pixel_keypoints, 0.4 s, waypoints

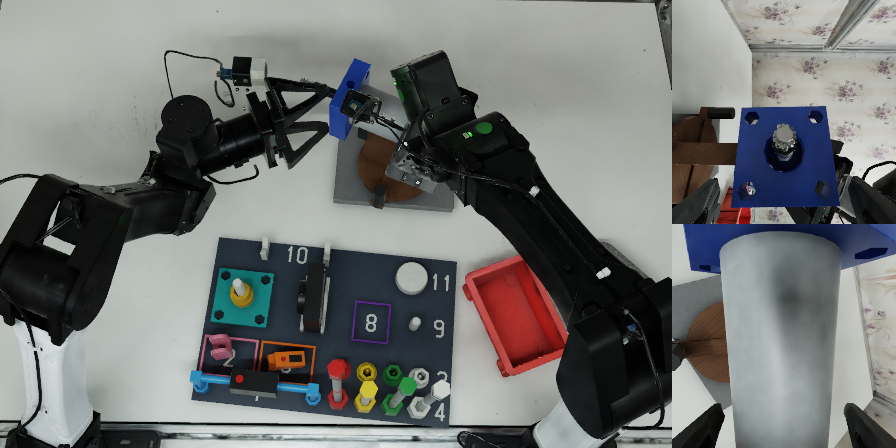R 115 -125 931, -3 -24 97, 37 -90 -21, 84. L -22 -152 944, 92 -36 15, 1 -37 -93, 90. Camera 990, 1 -34 -94

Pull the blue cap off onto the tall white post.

R602378501581380493591343509 L400377500483297498484363502
